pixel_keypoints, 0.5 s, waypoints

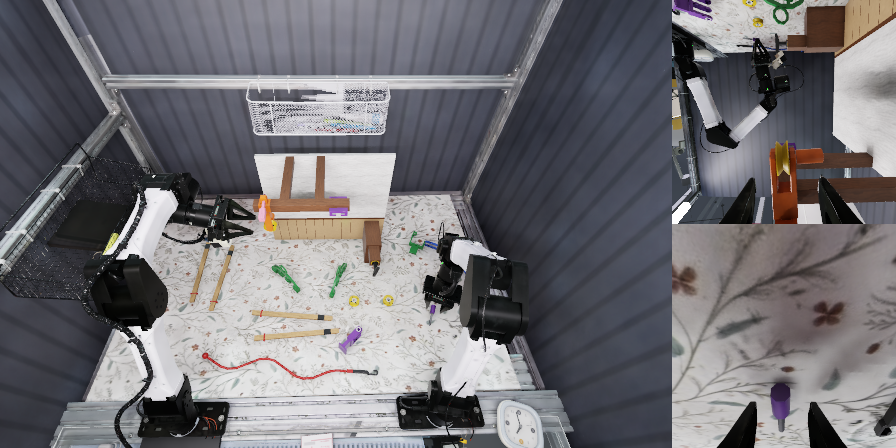R 290 245 926, -6 76 64, 93 28 -24, 34. L -216 1 783, 95 18 25, -1 -79 62, 40. Camera 891, 0 -64 -77

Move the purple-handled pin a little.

R608587506590621505604629508 L364487500416484503412517497
